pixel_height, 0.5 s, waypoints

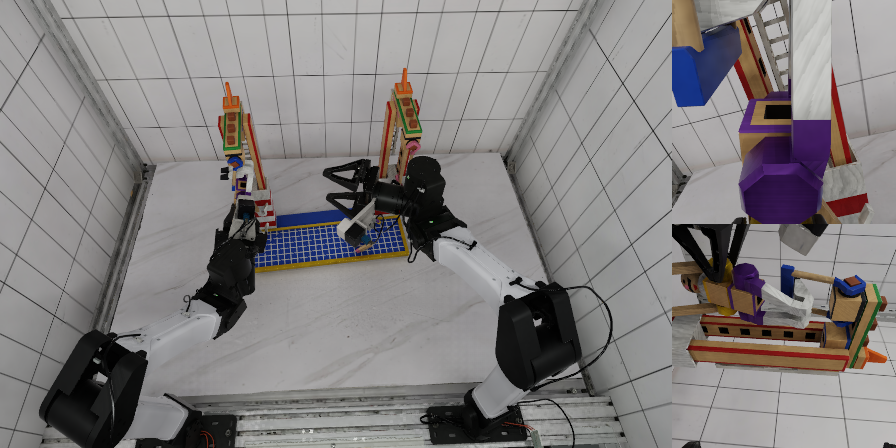R -9 613 497, -96 4 28, -5 -100 -3, 81. L -206 699 500, -12 4 99, 95 29 11, 26. Camera 933, 0 83 55, 100 0 0

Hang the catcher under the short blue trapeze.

R332186320500501500501 L239209242503500498474
